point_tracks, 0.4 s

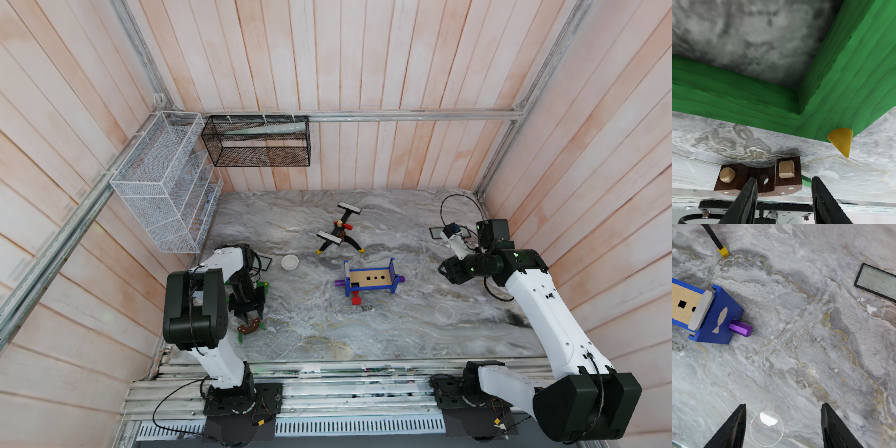R 320 119 798, -22 17 96, 90 -35 27, 52. L -252 287 865, 9 85 52, 96 -20 17, 39. Camera 880, 0 -63 -78
0: (479.1, 264.9, 0.683)
1: (438.8, 271.0, 0.788)
2: (458.8, 261.3, 0.808)
10: (243.8, 288.8, 0.803)
11: (263.6, 315.0, 0.870)
12: (244.2, 319.9, 0.860)

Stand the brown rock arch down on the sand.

0: (479.1, 265.0, 0.683)
1: (438.7, 271.1, 0.788)
2: (458.8, 261.3, 0.808)
10: (245.2, 289.8, 0.808)
11: (264.6, 315.9, 0.874)
12: (245.3, 320.8, 0.864)
